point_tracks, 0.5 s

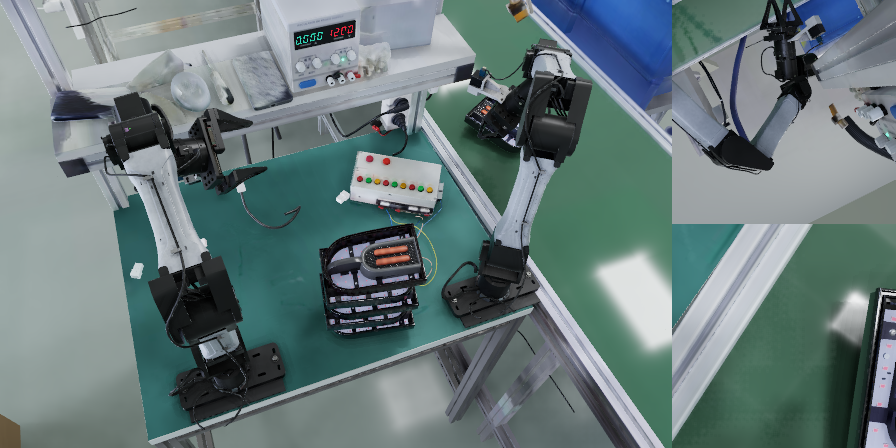R 367 -236 1314, -36 32 88, 58 -66 48, 76. L -140 -128 916, 82 -21 53, -30 -95 10, 79. Camera 1031, 0 -59 -81
0: (522.8, 98.6, 1.209)
1: (480.8, 136.7, 1.291)
2: (498.8, 113.7, 1.337)
10: (182.1, 157.4, 0.852)
11: (243.5, 119.5, 0.921)
12: (260.6, 175.1, 0.911)

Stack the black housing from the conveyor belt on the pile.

0: (532.3, 89.6, 1.246)
1: (487.0, 123.0, 1.327)
2: (506.8, 103.9, 1.374)
10: (182.1, 157.4, 0.852)
11: (243.5, 119.6, 0.921)
12: (260.6, 175.0, 0.911)
